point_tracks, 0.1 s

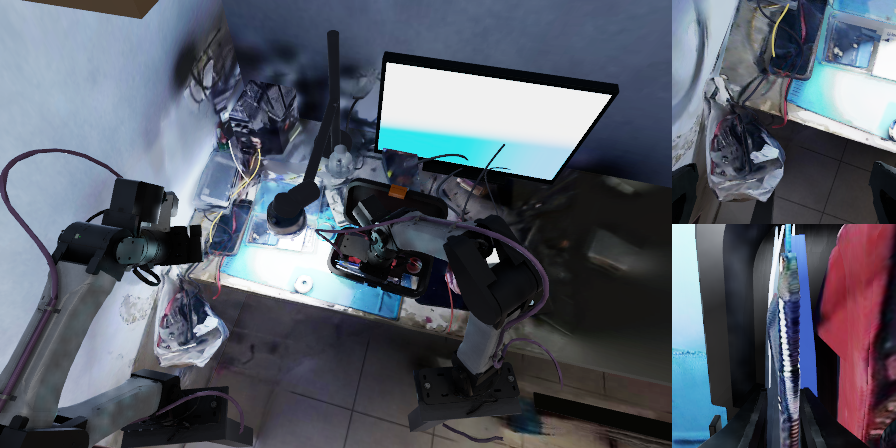R 82 116 981, -18 47 87, 32 -81 50, 16. L -310 44 773, 0 6 100, 100 -9 1, 89. Camera 937, -2 -53 -85
0: (383.2, 251.2, 0.877)
1: (367.4, 277.4, 0.972)
2: (371.4, 264.7, 0.990)
10: (147.1, 246.9, 0.653)
11: (204.3, 244.2, 0.773)
12: (148.0, 249.4, 0.772)

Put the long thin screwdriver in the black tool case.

0: (383.9, 249.6, 0.870)
1: (368.0, 276.2, 0.965)
2: (371.9, 263.7, 0.983)
10: (147.2, 246.9, 0.653)
11: (204.5, 244.2, 0.773)
12: (147.9, 249.4, 0.772)
